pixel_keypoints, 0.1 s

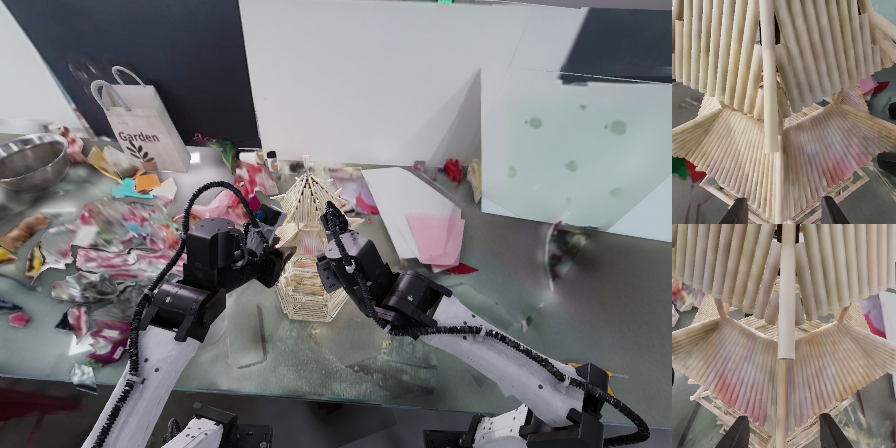R -11 55 628, -36 -31 88, 90 -37 24, 40. L -108 46 626, 51 -27 82, 81 46 -35, 41. Camera 849, 2 -64 -77

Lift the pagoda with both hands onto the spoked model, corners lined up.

R519578495479547492508528495 L404567501460545499435522503
